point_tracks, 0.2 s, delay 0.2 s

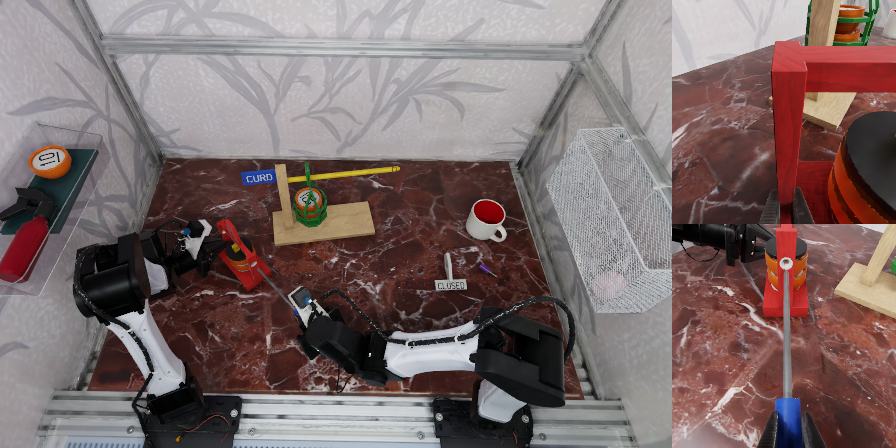R -75 202 879, -58 -24 78, 74 -56 38, 16. L -294 50 1044, 72 -39 58, 67 62 -42, 8. Camera 945, 1 -57 -82
0: (333.7, 341.8, 0.786)
1: (295.6, 321.5, 0.872)
2: (308.1, 311.0, 0.885)
10: (179.3, 263.5, 0.974)
11: (225.8, 246.5, 1.038)
12: (220.0, 239.7, 1.049)

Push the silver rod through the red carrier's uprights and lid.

0: (330.5, 340.1, 0.785)
1: (295.5, 317.1, 0.874)
2: (302.9, 311.1, 0.882)
10: (179.3, 263.5, 0.974)
11: (225.0, 245.6, 1.039)
12: (220.8, 240.7, 1.048)
